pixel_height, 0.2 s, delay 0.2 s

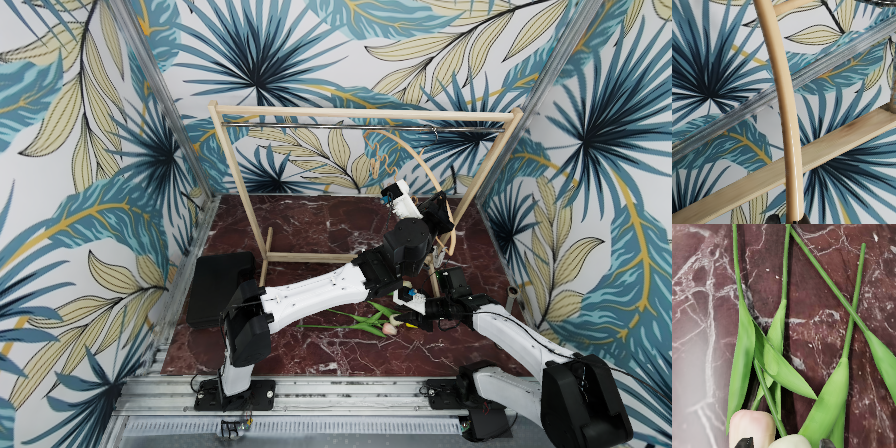R 197 792 301, -75 65 14, 19 1 98, 30. L 236 439 427, 51 -15 85, 33 -88 -35, 7. Camera 879, 2 78 62, 100 -2 0

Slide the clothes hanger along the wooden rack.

R399313087500500500501 L444194443501487501494
